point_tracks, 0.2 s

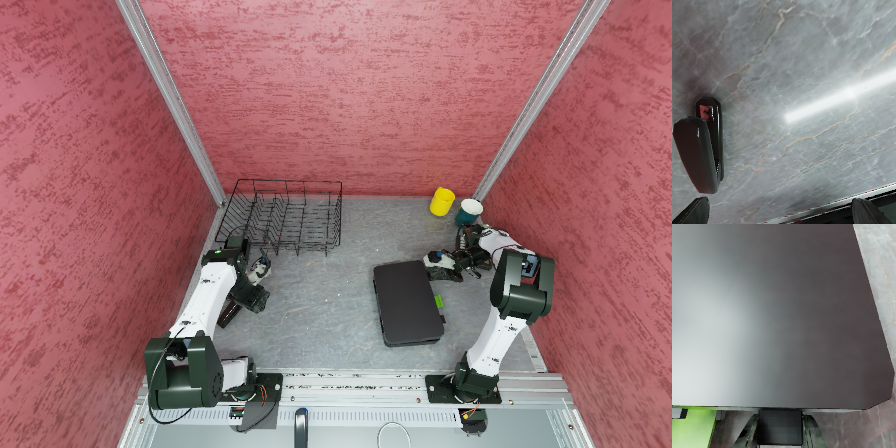R 322 175 919, -68 49 54, -7 -78 62, 24. L -258 236 813, 0 62 79, 90 34 -26, 80. Camera 898, 1 -62 -78
0: (463.3, 260.6, 0.854)
1: (432.2, 281.3, 0.905)
2: (428.5, 269.7, 0.933)
10: (239.2, 284.8, 0.718)
11: (264.2, 309.2, 0.800)
12: (237.1, 295.5, 0.826)

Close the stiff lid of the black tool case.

0: (460.7, 264.6, 0.874)
1: (430.7, 284.2, 0.928)
2: (427.5, 274.4, 0.951)
10: (239.3, 284.8, 0.718)
11: (264.3, 309.2, 0.800)
12: (237.1, 295.6, 0.826)
